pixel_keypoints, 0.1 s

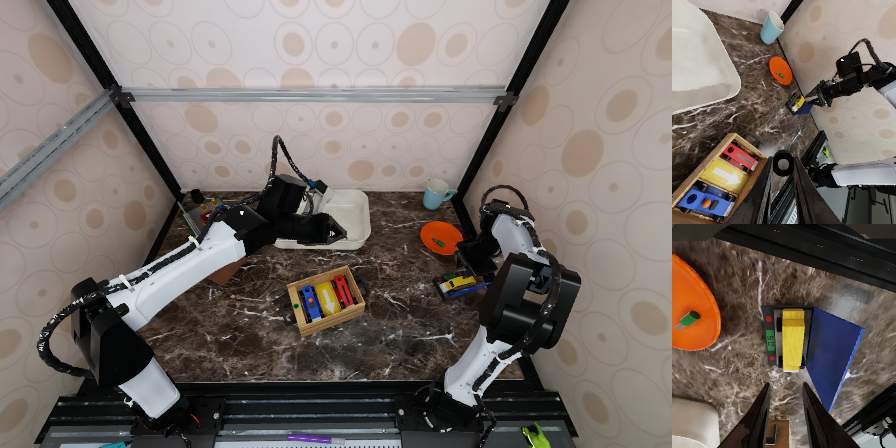R 371 137 788, -4 61 79, 28 77 -58, 34. L 9 24 655, 77 14 62, 63 -7 -77, 21. Camera 795, 1 -64 -77

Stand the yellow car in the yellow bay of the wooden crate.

R644542514621562514633589506 L464505516506517529498517514
